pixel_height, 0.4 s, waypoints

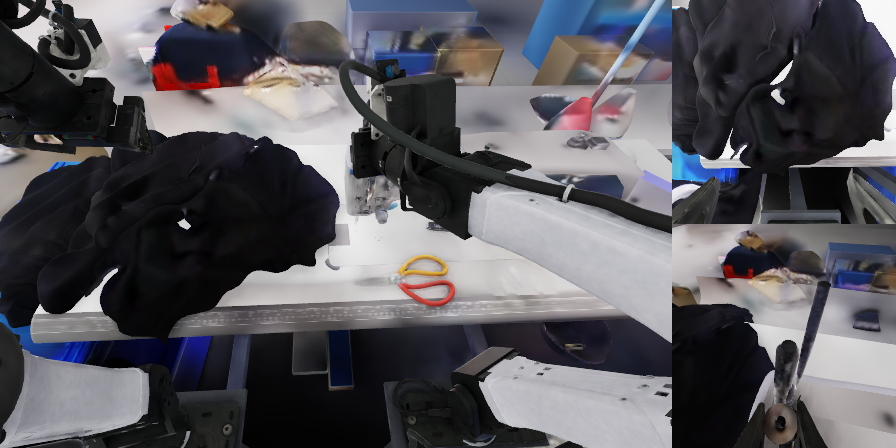R 57 309 443, -23 37 90, 97 -1 25, 20. L -288 255 343, -3 89 45, 100 1 4, 92. Camera 565, 1 76 65, 100 -2 0

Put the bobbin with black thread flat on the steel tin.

R370129278505500503495 L107145310
